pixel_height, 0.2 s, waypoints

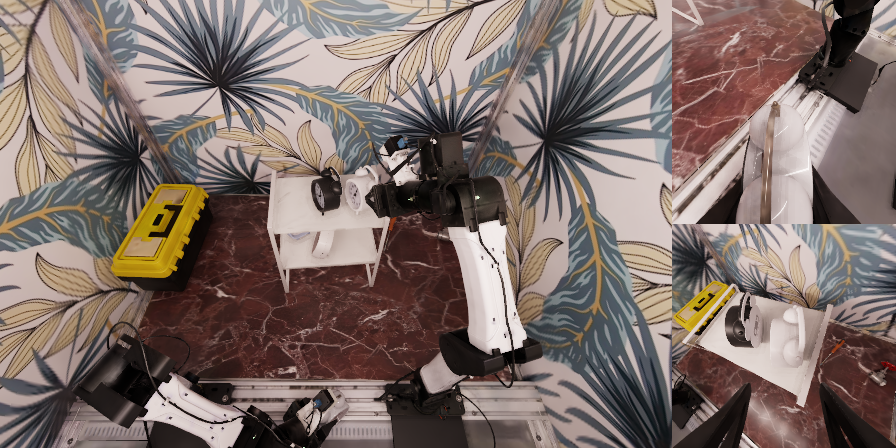R 108 455 443, -44 64 63, 87 13 47, 68. L -17 830 66, 66 64 39, 59 -13 -80, 44. Camera 889, 1 78 62, 100 -1 0

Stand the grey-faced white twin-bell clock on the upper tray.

R383195434500500500501 L326414079500500500479
